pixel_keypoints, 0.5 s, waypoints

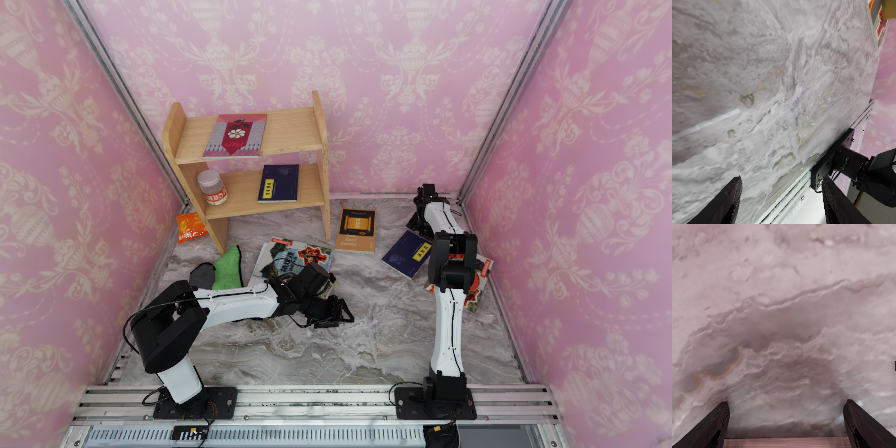R 335 39 1095, 24 39 89, 75 51 -42, 77. L 20 276 829, 70 51 49, 70 -40 -59, 59. Camera 885, 0 -64 -77

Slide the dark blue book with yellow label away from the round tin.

R582510495567523490591542492 L476621500518639497496649503
